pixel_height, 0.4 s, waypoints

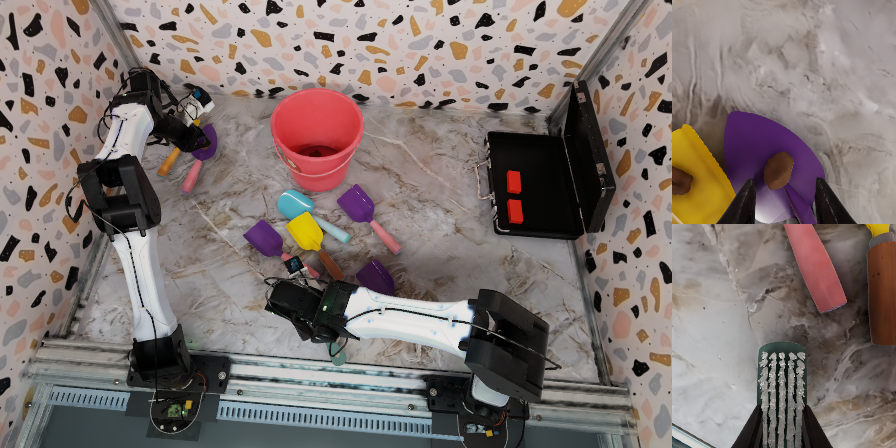R -33 830 228, -15 94 32, 87 -3 49, 23. L -340 839 684, 37 84 40, 74 0 -68, 35. Camera 891, 1 89 46, 100 -2 0

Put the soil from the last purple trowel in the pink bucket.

R371270080505518491477 L205145014504499496499
